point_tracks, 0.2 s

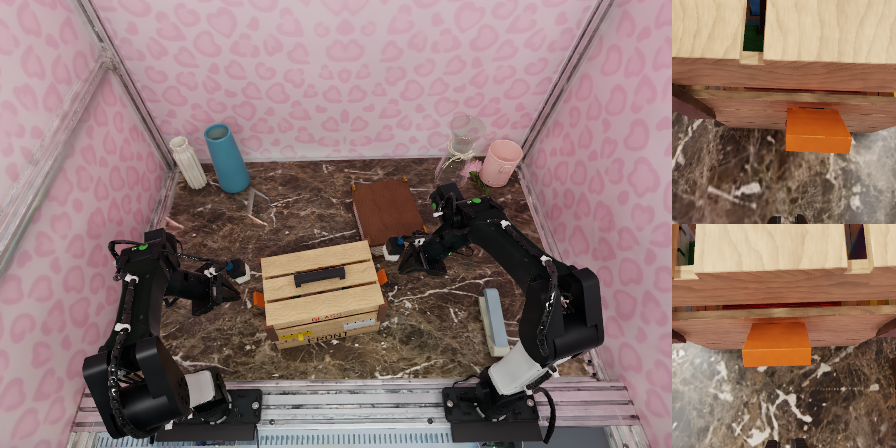R 158 105 880, -58 54 61, -16 -81 56, 7. L -227 160 850, 62 32 72, 21 81 -55, 8. Camera 940, -2 -55 -83
0: (443.3, 243.4, 0.806)
1: (405.8, 274.8, 0.872)
2: (402.7, 264.4, 0.887)
10: (186.2, 284.4, 0.764)
11: (234.8, 301.4, 0.842)
12: (234.1, 290.0, 0.858)

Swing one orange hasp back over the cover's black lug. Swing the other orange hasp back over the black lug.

0: (458.1, 236.5, 0.789)
1: (418.3, 269.2, 0.854)
2: (414.6, 258.4, 0.869)
10: (171.1, 278.8, 0.752)
11: (221.7, 297.2, 0.830)
12: (221.4, 285.4, 0.846)
